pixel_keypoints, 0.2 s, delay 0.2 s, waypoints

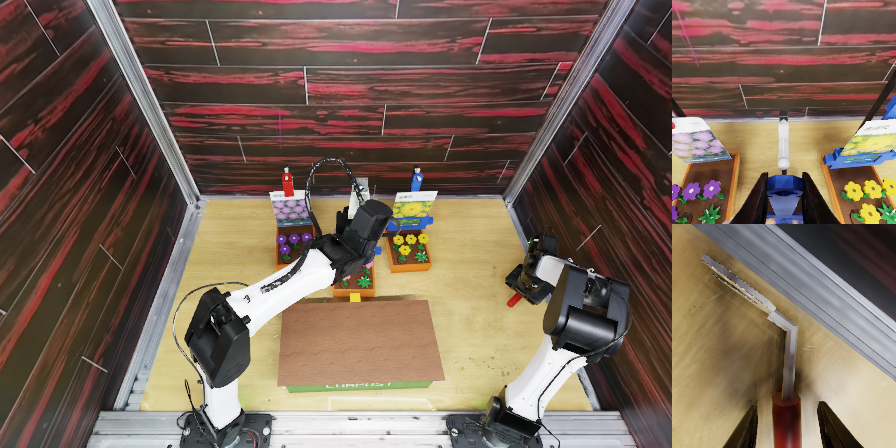R 551 200 993, 29 44 85, 62 60 -51, 45. L 53 -39 828, 2 -51 86, 100 2 -1, 26. Camera 914, 0 -63 -78

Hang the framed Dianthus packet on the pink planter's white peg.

R694583500674588503697614499 L522511501528473501513472501
